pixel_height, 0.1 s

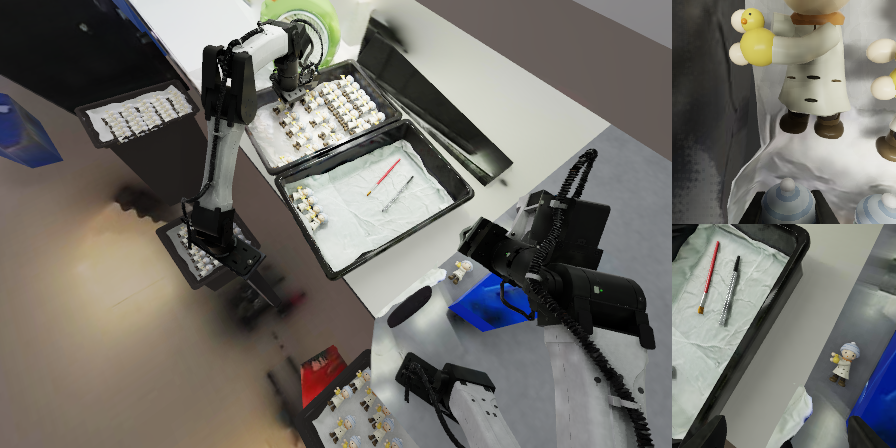R 272 495 206, 2 81 59, 86 29 -43, 70. L -153 664 764, -15 97 17, 61 22 -76, 25. Camera 721, 0 90 45, 100 0 0

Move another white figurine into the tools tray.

R481244226500500500499 L288104057500500500514
